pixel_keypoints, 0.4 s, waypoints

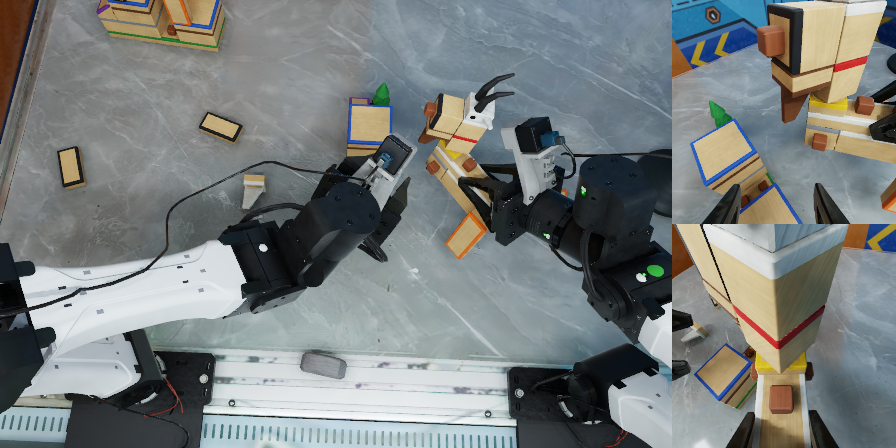R 183 -59 704, -59 -47 65, 80 -48 37, 32. L 65 -64 693, 53 -56 64, 77 63 -9, 48. Camera 792, 1 -32 -95

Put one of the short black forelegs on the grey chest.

R719497500635437509646427492 L446330501489326556442285540
